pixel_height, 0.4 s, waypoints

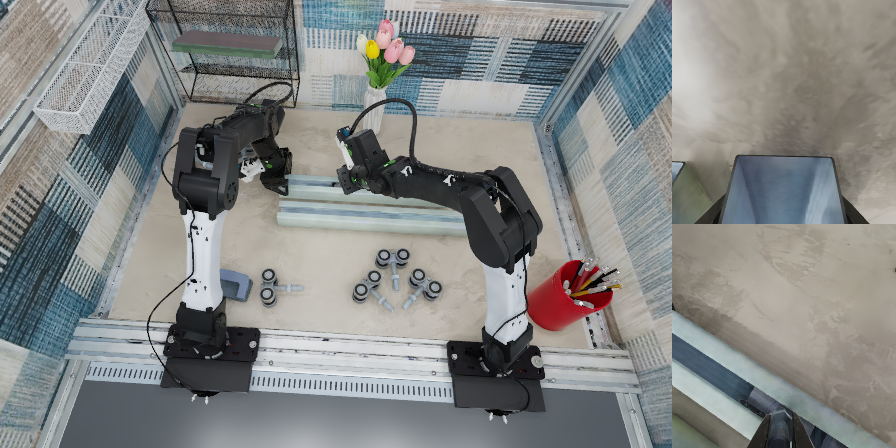R 43 786 614, -30 73 62, 89 -1 45, 11. L -121 850 626, 24 97 -2, 6 1 100, 55. Camera 877, 1 86 51, 100 -2 0

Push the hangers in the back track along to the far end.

R385171102505503495489 L286185022500500500490
